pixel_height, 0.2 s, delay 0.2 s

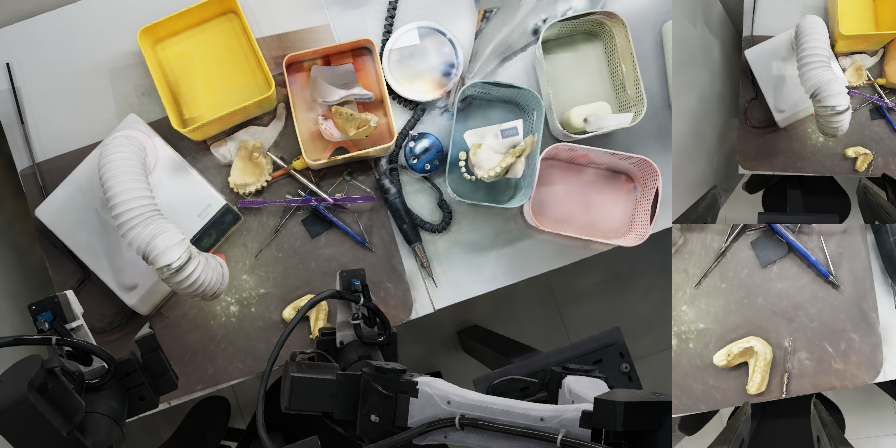R 11 1082 -82, -15 92 36, 99 12 10, 40. L -242 857 -89, -15 88 45, 93 -2 36, 92. Camera 1163, 0 100 5, 100 0 0

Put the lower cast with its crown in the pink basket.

R323331072501505506499
